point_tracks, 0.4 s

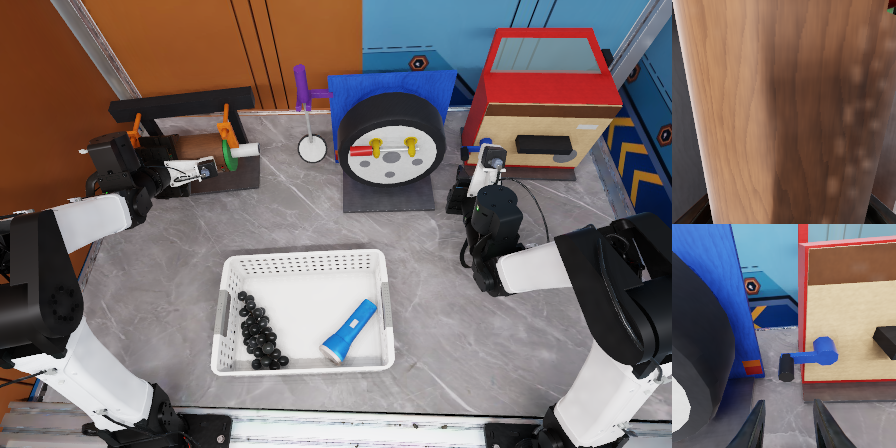R 264 -103 754, 8 -76 65, 100 8 -4, 36. L -331 -142 812, 13 -50 86, 9 87 49, 83. Camera 720, -6 -50 -86
0: (480.0, 217.0, 0.676)
1: (455.9, 170.7, 0.755)
2: (484.7, 172.7, 0.753)
10: (148.7, 179.6, 0.709)
11: (186.8, 179.5, 0.837)
12: (172.5, 132.9, 0.787)

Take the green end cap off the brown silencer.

0: (480.0, 216.9, 0.676)
1: (456.0, 170.7, 0.755)
2: (484.6, 172.7, 0.753)
10: (147.7, 183.0, 0.706)
11: (183.4, 173.5, 0.824)
12: (174.5, 145.3, 0.793)
